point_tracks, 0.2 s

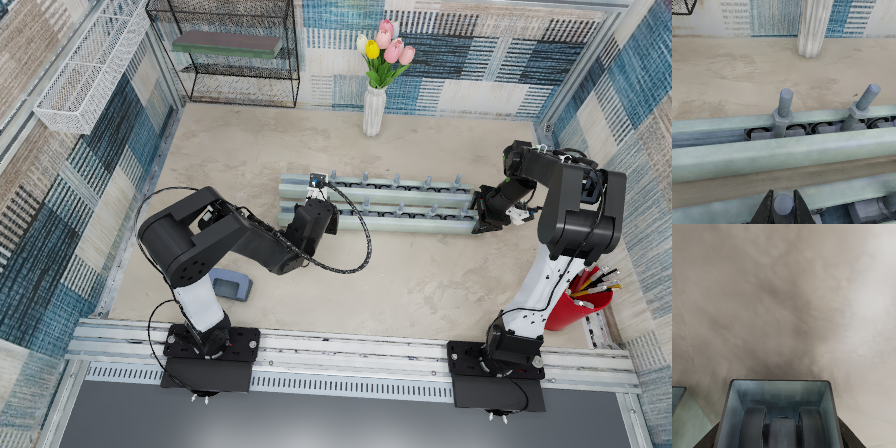R 359 -7 1001, -28 48 83, -4 86 -51, 55. L -26 -58 948, 23 -57 79, 97 17 -17, 11. Camera 877, 2 -51 -86
0: (504.6, 196.2, 0.901)
1: (472.8, 209.1, 1.020)
2: (476.8, 233.9, 0.981)
10: (311.5, 228.8, 0.853)
11: (331.5, 201.5, 0.945)
12: (319.4, 199.5, 0.950)

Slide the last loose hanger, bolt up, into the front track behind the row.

0: (503.4, 196.9, 0.904)
1: (472.9, 211.6, 1.021)
2: (476.3, 232.9, 0.987)
10: (323.1, 227.9, 0.855)
11: (338.3, 199.4, 0.948)
12: (330.3, 198.4, 0.951)
